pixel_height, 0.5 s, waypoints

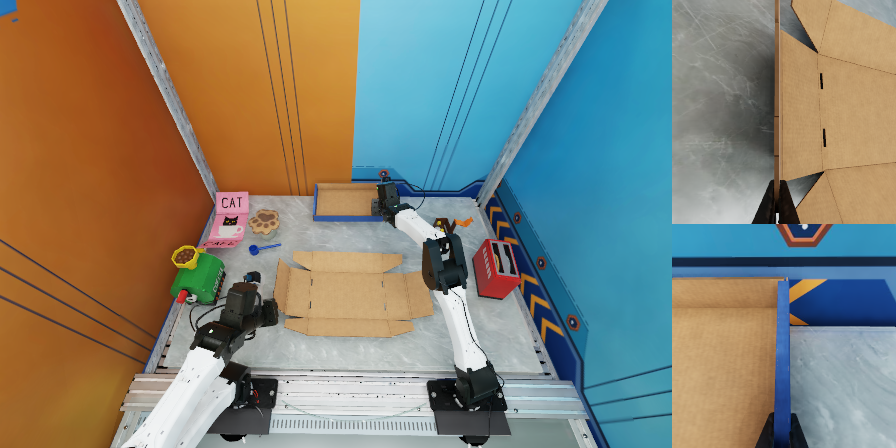R 182 813 776, 1 62 78, 100 0 -2, 8. L -186 777 332, 29 74 61, 94 -35 -1, 2. Camera 882, 0 77 64, 100 0 0

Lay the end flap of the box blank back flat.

R381211033494498500492 L274312095499501501498
